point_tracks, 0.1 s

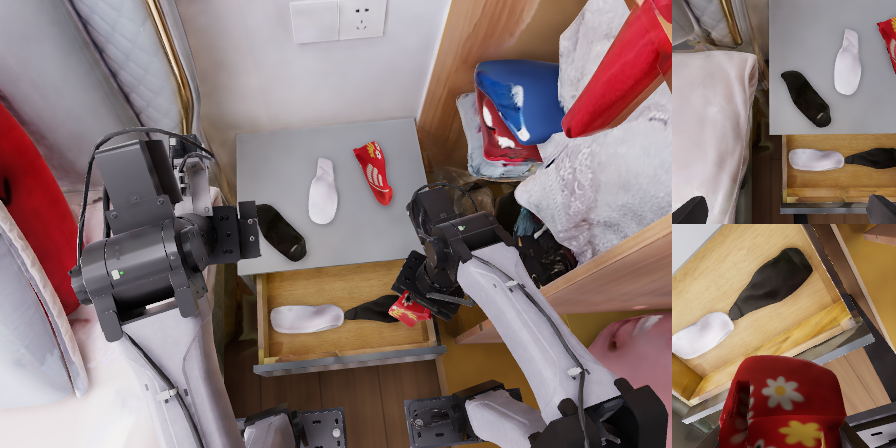R 141 128 733, -10 45 89, 87 48 -14, 55. L -165 5 564, -4 -12 99, 100 -9 3, 92. Camera 844, -2 -39 -92
0: (440.2, 274.6, 0.626)
1: (398.7, 287.5, 0.738)
2: (437.7, 309.3, 0.728)
10: (183.8, 242.8, 0.445)
11: (254.2, 223.9, 0.566)
12: (169.3, 231.5, 0.562)

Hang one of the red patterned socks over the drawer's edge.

0: (446.7, 320.7, 0.612)
1: (409.0, 334.8, 0.722)
2: (450.9, 335.3, 0.721)
10: (183.8, 242.8, 0.445)
11: (254.2, 223.9, 0.566)
12: (169.3, 231.6, 0.562)
